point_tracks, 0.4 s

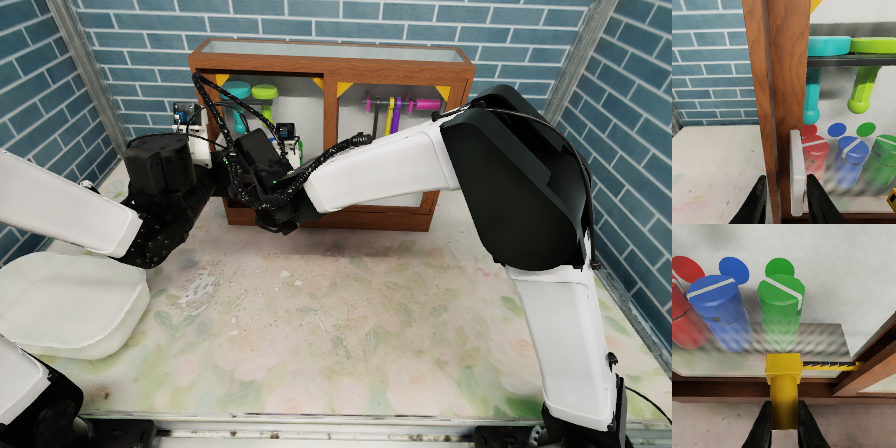R -83 -67 649, -1 -23 97, 100 1 1, 18. L -213 -123 608, 2 -60 80, 100 3 0, 31. Camera 522, 3 -74 -68
0: (283.1, 198.9, 0.532)
1: (281.7, 188.5, 0.649)
2: (301.9, 188.7, 0.649)
10: (191.4, 189.6, 0.512)
11: (229.8, 154.8, 0.608)
12: (201.0, 153.9, 0.608)

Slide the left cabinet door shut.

0: (284.7, 199.4, 0.532)
1: (289.2, 189.0, 0.648)
2: (299.8, 189.1, 0.648)
10: (191.5, 189.7, 0.512)
11: (229.5, 154.8, 0.608)
12: (201.3, 153.9, 0.608)
